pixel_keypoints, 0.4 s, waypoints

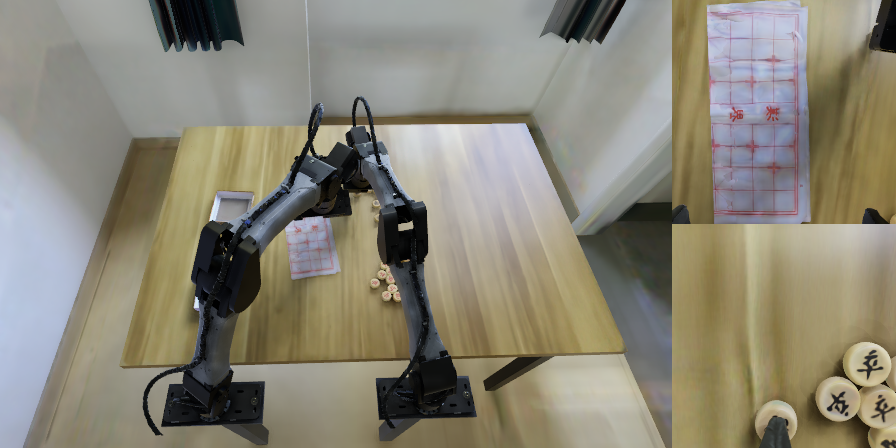R 67 -106 1168, -4 25 97, 100 -1 4, 0. L -38 -33 960, -7 20 98, 99 -10 9, 92. Camera 932, 2 -56 -83

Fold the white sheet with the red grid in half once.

R526429506518451505527451505 L487461500508477500460484499
